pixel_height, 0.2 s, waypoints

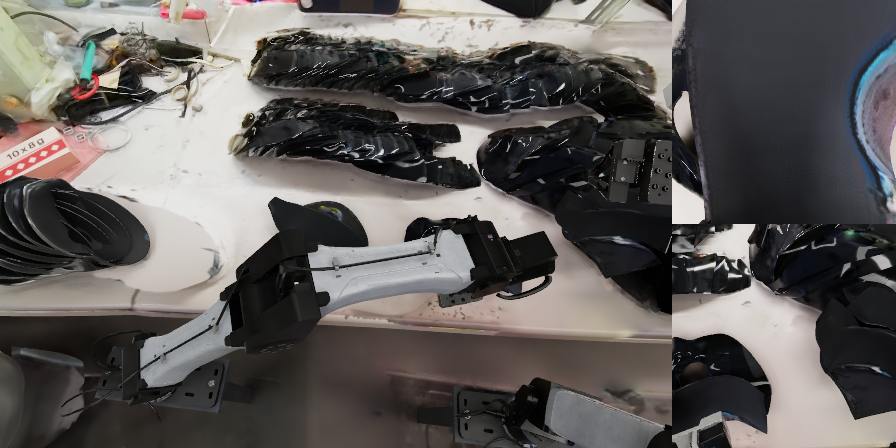R 380 388 259, 4 86 51, 99 1 -10, 95. L 208 641 234, 9 92 39, 18 37 -91, 67. Camera 703, 2 89 45, 100 -2 0

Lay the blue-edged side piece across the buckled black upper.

R636180315 L446268054504498500495
